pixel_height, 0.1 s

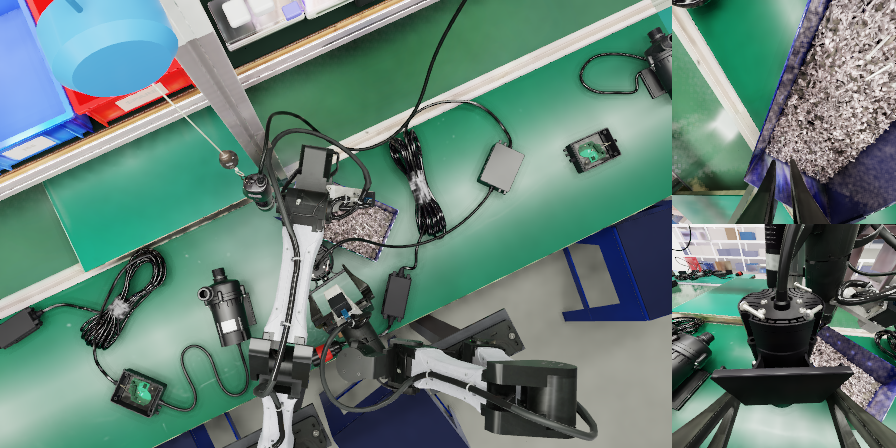R -14 973 -22, -50 29 81, 85 -1 53, 80. L -32 1020 164, 8 97 25, -2 25 -97, 12. Camera 1087, 0 100 10, 100 0 0

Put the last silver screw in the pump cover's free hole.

R328282114500500500494 L320192056499503496501
